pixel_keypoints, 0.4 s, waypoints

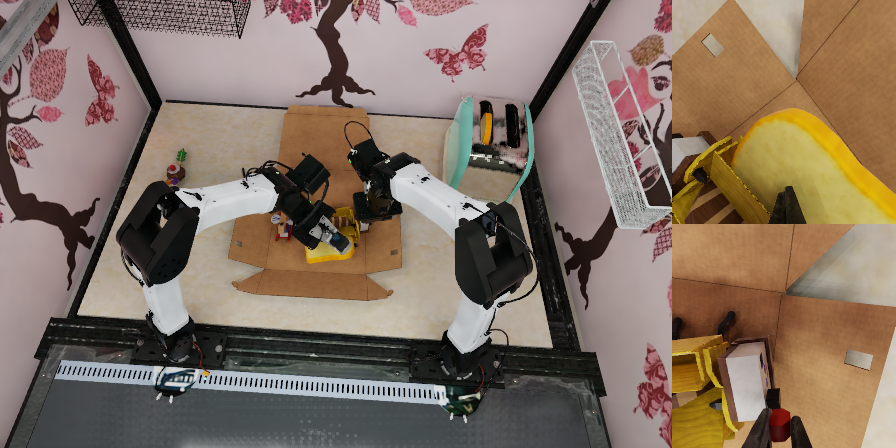R 89 -21 960, -5 29 96, 98 -16 10, 14. L -8 40 938, 53 53 66, -63 77 -11, 0. Camera 915, 2 -50 -87

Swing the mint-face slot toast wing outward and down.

R544461500525490499548485501
